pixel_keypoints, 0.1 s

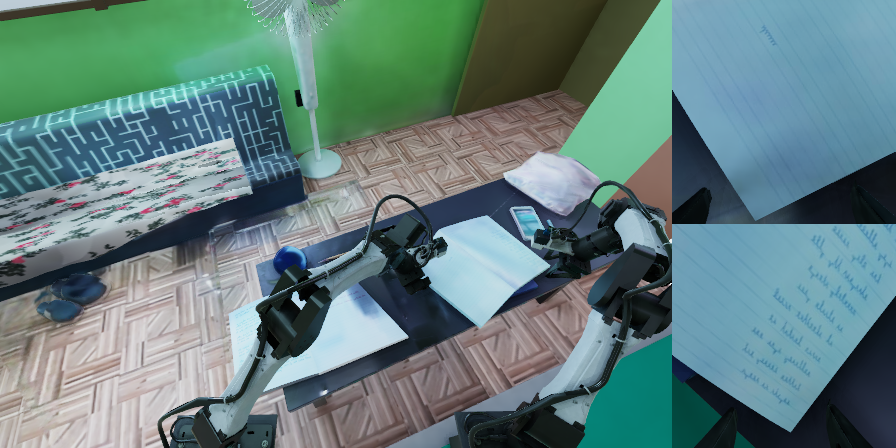R 593 117 860, -29 49 82, 37 -73 57, 56. L 223 133 857, 56 37 74, 30 74 -60, 88. Camera 802, -3 -62 -79

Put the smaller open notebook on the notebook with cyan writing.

R750538512710580512710551507 L561559513587599517571554510
